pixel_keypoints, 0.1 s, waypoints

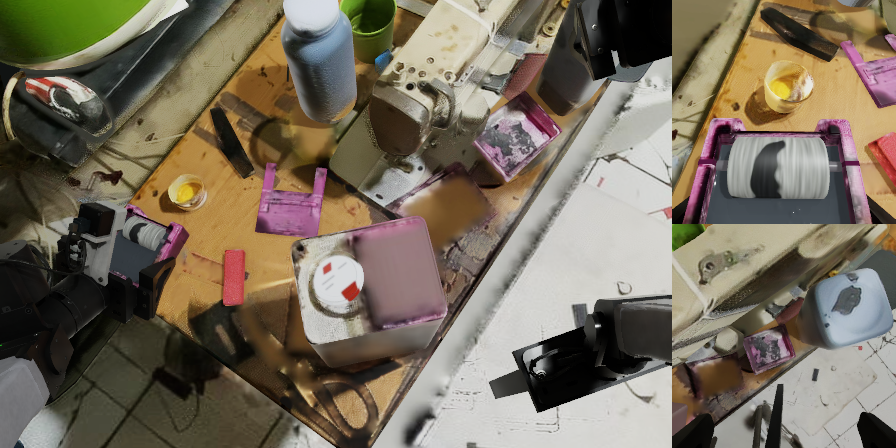R 277 -187 626, -9 -14 99, 96 -29 4, 92. L -258 37 849, 40 -47 78, 90 36 -25, 89. Camera 853, -6 -30 -95

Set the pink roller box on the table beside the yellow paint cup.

R860176500 L232604524331553518273500510
